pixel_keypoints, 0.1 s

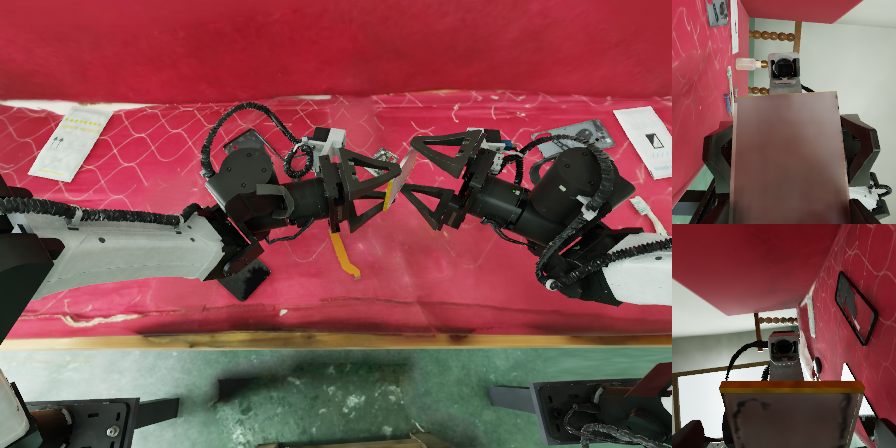R 109 -77 464, -86 -42 29, 4 52 86, 93. L 71 -53 454, 98 -19 6, -4 -47 -88, 63. Camera 554, 1 -41 -91

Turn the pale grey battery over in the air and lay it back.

R699499468609415485599495488 L469457472564428503549461493
